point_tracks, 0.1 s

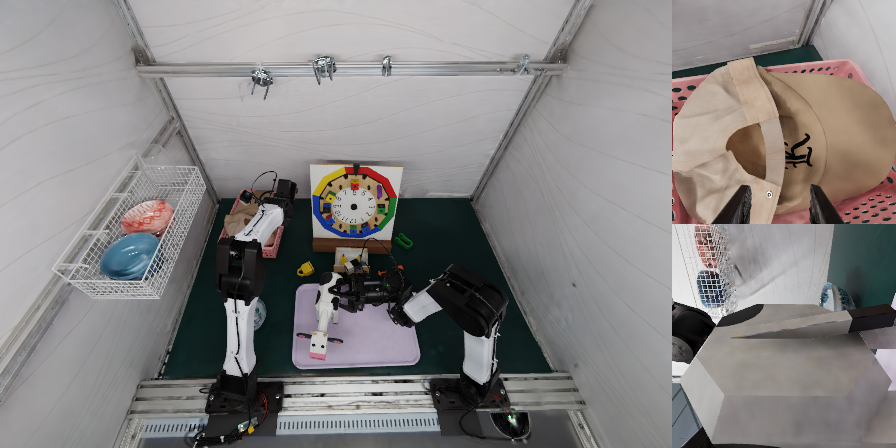R -9 208 791, -100 3 -4, -1 63 77, 69. L -279 -30 991, -66 3 75, 41 -82 39, 35. Camera 881, 0 -64 -77
0: (373.9, 293.7, 0.796)
1: (332.9, 288.7, 0.757)
2: (332.9, 301.8, 0.825)
10: (275.4, 213.6, 0.900)
11: (263.2, 209.6, 1.001)
12: (255.4, 221.9, 0.980)

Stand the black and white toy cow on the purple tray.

0: (373.7, 295.5, 0.808)
1: (333.4, 292.0, 0.773)
2: (333.3, 302.7, 0.830)
10: (275.4, 213.6, 0.900)
11: (263.2, 209.6, 1.002)
12: (255.3, 222.1, 0.980)
